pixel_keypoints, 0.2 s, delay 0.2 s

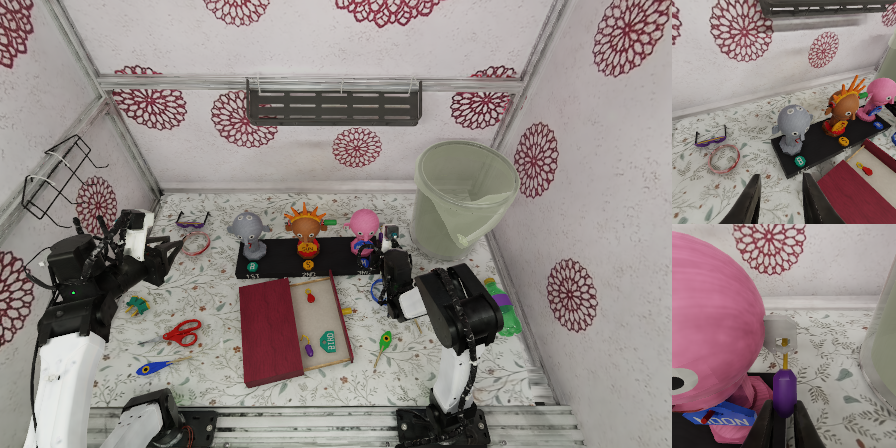R 134 58 985, -9 -57 82, 100 -3 9, 15. L -351 41 720, 36 -45 82, 92 29 -25, 29. Camera 887, 1 -64 -77

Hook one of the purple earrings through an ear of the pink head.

R556577497543533496550532495 L287577500347535499326523501
